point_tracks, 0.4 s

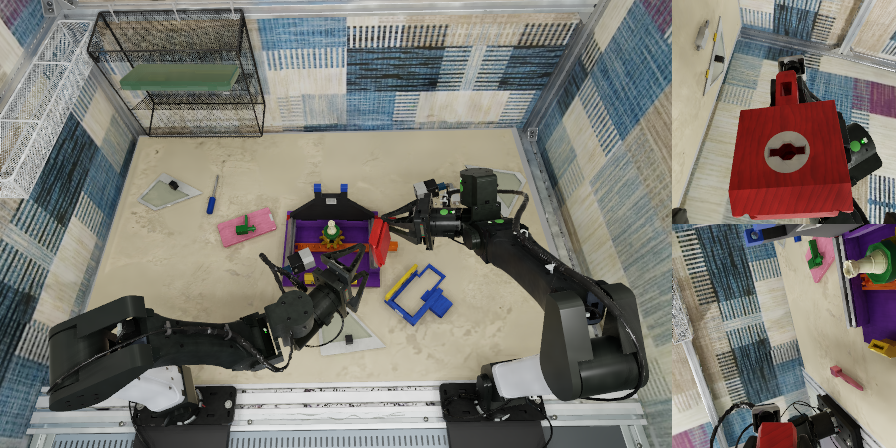R 105 -5 812, -93 -2 37, 26 68 69, 16. L 45 75 756, 66 -62 43, -12 -65 -75, 85. Camera 898, -2 -51 -86
0: (449.5, 222.5, 0.767)
1: (386.5, 215.3, 0.799)
2: (389.6, 227.5, 0.824)
10: (316.6, 308.9, 0.704)
11: (358.0, 246.8, 0.716)
12: (361.9, 278.9, 0.796)

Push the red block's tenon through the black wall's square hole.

0: (448.4, 220.2, 0.751)
1: (384.1, 215.8, 0.779)
2: (385.4, 222.4, 0.794)
10: (314.1, 309.9, 0.691)
11: (353.1, 244.4, 0.697)
12: (363.0, 277.0, 0.775)
